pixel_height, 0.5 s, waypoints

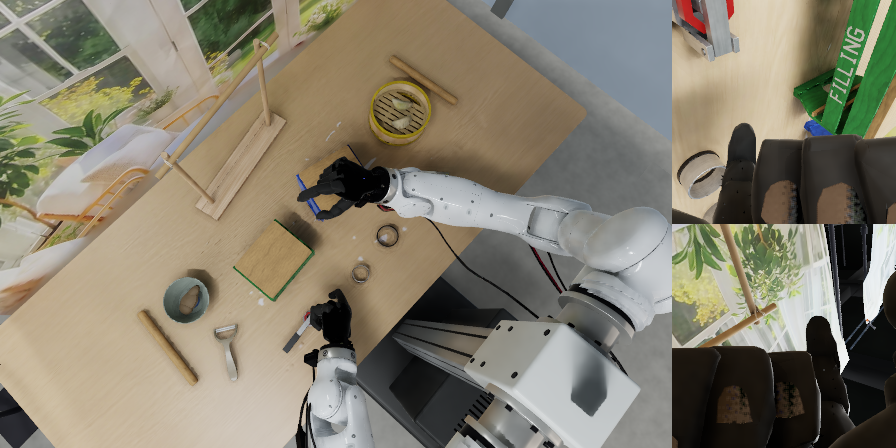R -42 876 215, -70 15 -70, 63 61 -49, 37, tips -11 -130 179, -4 -187 184, 3 -140 115, 13 -136 104, 23 -130 90. L -6 1064 0, -17 98 8, -7 -9 99, 51, tips -40 122 185, -38 194 187, -9 137 114, 2 136 103, 13 133 91. Camera 1130, 1 98 20, 100 -1 0

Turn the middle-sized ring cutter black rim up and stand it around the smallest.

R302202257489498498502t501500500i501501500 L346289062496492488502t500500500i500500500
